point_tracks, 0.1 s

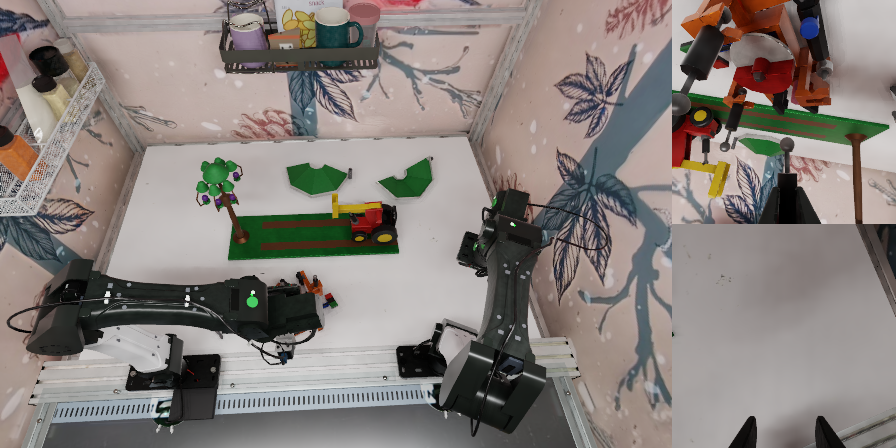R 316 83 827, 12 26 96, 92 33 -20, 37. L -110 151 797, 7 -10 99, -99 15 8, 11. Camera 893, 0 -55 -83
0: (490.6, 250.5, 0.712)
1: (463.0, 256.1, 0.832)
2: (487.9, 264.8, 0.821)
10: (272.5, 312.0, 0.678)
11: (278.8, 294.1, 0.798)
12: (292.7, 292.2, 0.796)

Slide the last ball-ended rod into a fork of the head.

0: (490.7, 250.5, 0.712)
1: (462.9, 256.0, 0.832)
2: (487.9, 264.9, 0.821)
10: (260.1, 320.2, 0.703)
11: (267.9, 296.0, 0.821)
12: (276.8, 296.5, 0.820)
